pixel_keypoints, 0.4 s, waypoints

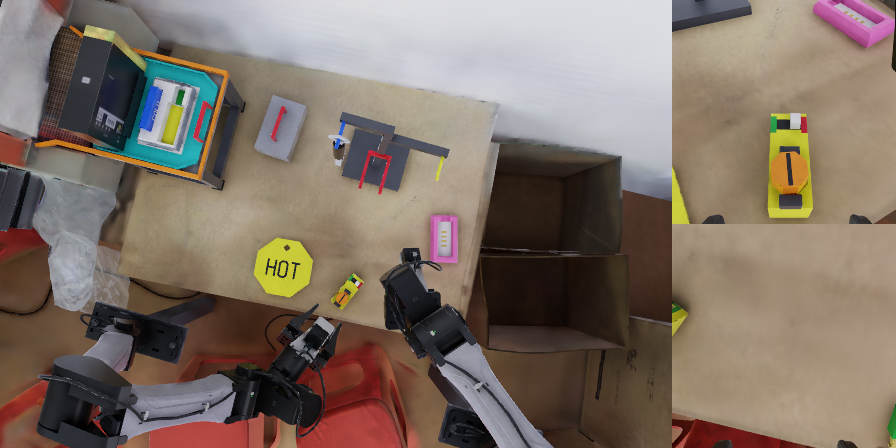R 136 157 909, -7 -1 100, 100 -3 6, 46. L -21 190 909, 56 -64 52, 77 63 -7, 55. Camera 1010, 0 -6 -100

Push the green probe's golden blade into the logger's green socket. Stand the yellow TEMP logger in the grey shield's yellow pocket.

R627668544594639539622642537 L456699527509655523481613525
